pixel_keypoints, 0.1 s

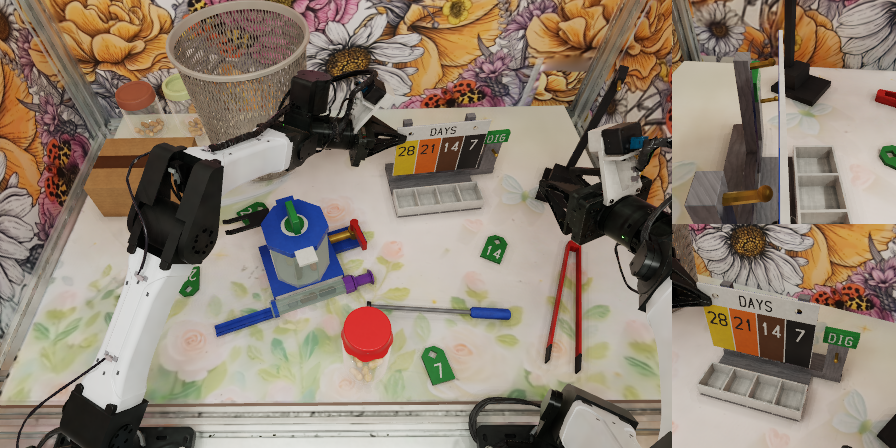R 317 -58 625, -36 -51 78, 92 -34 20, 51. L 114 -157 824, 98 4 22, 10 80 -59, 4. Camera 721, -3 -60 -80

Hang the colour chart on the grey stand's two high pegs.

R801504500705449501745427499 L499364508562377510560368506
